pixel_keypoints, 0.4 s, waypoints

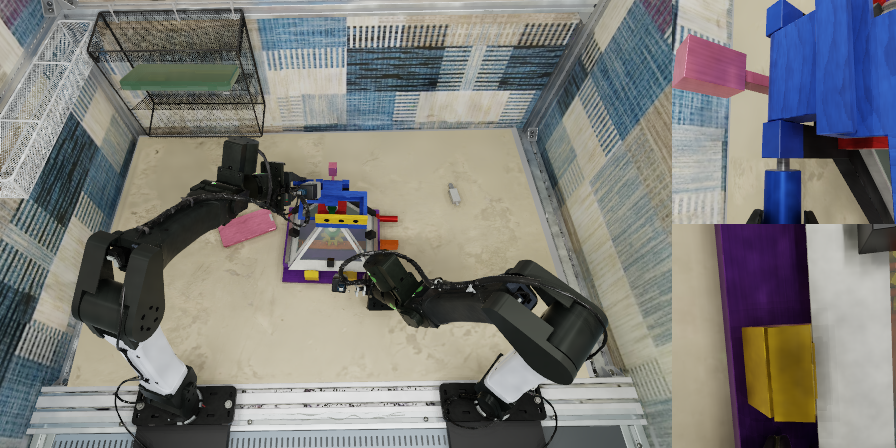R 74 128 942, -33 -9 94, 9 -99 -6, 0. L -80 -92 907, 65 -16 74, -2 98 22, 16. Camera 898, -2 -51 -86

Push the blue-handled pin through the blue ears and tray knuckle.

R556604503533593503534581504 L427448498470451496470431497
